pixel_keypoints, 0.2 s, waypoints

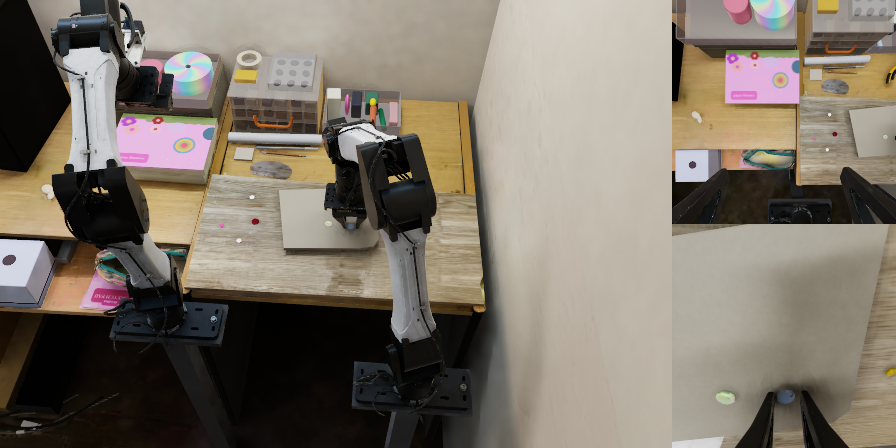R 32 -2 1291, 3 63 78, 100 5 -8, 24. L -347 -217 1093, 2 18 98, 100 6 -3, 95. Camera 1056, 0 -60 -80

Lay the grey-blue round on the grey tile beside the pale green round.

R517430482504487484527489485 L283278500
